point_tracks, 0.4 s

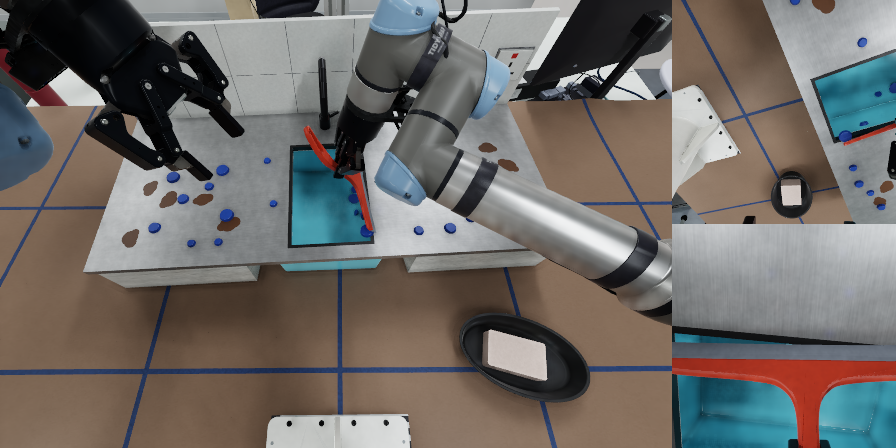R 6 -112 637, -28 50 82, 15 87 -48, 19. L -130 -80 346, 50 57 65, 34 -82 46, 66. Camera 700, -1 -49 -87
0: (358.8, 124.8, 0.539)
1: (337.4, 162.0, 0.646)
2: (340.3, 177.0, 0.628)
10: (116.5, 51.4, 0.268)
11: (238.5, 125.9, 0.366)
12: (198.7, 181.0, 0.327)

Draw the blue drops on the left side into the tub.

0: (356.2, 118.6, 0.523)
1: (335.4, 161.6, 0.626)
2: (336.9, 169.3, 0.616)
10: (116.3, 51.5, 0.268)
11: (238.4, 125.9, 0.366)
12: (198.4, 181.2, 0.327)
